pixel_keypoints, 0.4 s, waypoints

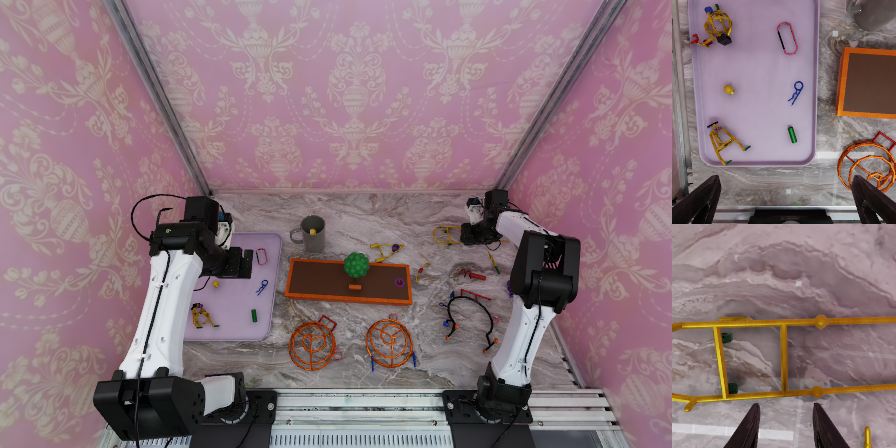R 446 48 1028, -1 26 97, 100 -5 2, 38. L -259 110 738, 0 35 94, 100 1 0, 94. Camera 882, 0 -63 -78

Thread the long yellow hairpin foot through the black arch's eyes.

R647505504623516505637515505 L375549500417568500371567500
